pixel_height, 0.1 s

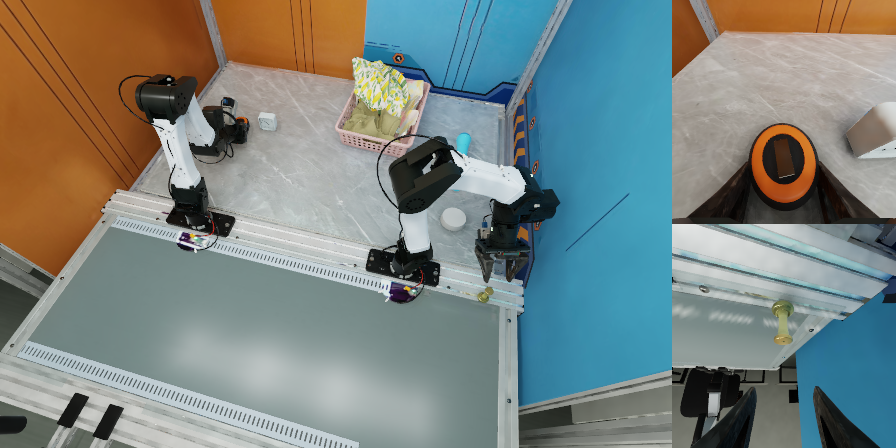R 382 780 350, 3 79 -62, 100 -1 3, 52. L -350 872 975, 19 47 86, 98 -1 -20, 58. Camera 888, 0 84 54, 100 0 0

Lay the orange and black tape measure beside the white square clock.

R496279109496497503499 L238130008497499500460
